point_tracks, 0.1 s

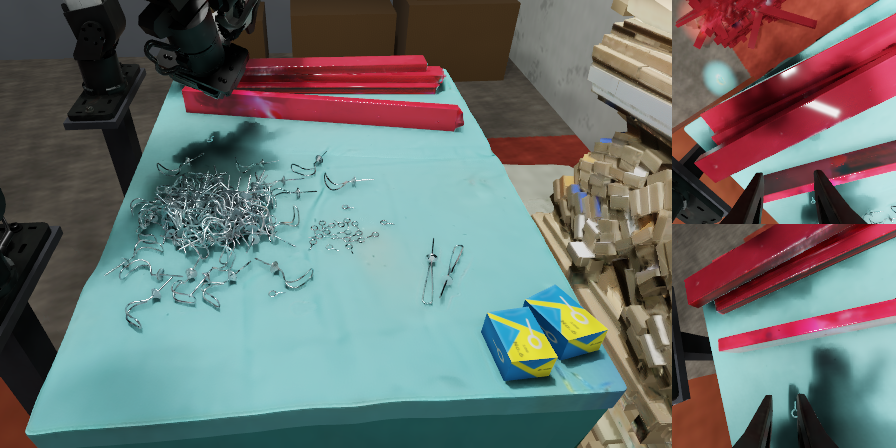R -174 -195 723, -5 19 98, 92 40 -3, 18. L -158 -326 821, 3 72 69, 90 28 -33, 37. Camera 391, 0 -77 -64
0: (196.2, 42.3, 0.606)
1: (202.8, 82.7, 0.724)
2: (226.9, 92.9, 0.723)
10: (225.3, -58.2, 0.738)
11: (253.9, 26.0, 0.812)
12: (224.5, 21.0, 0.831)

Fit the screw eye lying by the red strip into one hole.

0: (187.1, 54.4, 0.604)
1: (200.4, 90.1, 0.724)
2: (225.8, 98.2, 0.722)
10: (225.3, -58.4, 0.738)
11: (253.8, 25.9, 0.812)
12: (224.6, 20.9, 0.831)
